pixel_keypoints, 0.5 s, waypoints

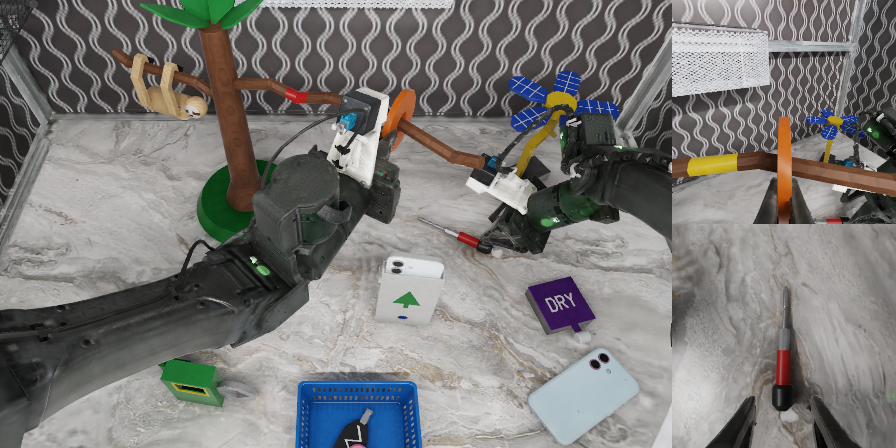R 242 6 792, -49 25 84, 50 -71 50, 41. L 58 -100 585, 50 -71 50, 86 41 -29, 8. Camera 714, 1 -57 -82

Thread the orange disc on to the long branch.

R720474500649525501661488499 L473457521534357522519348517
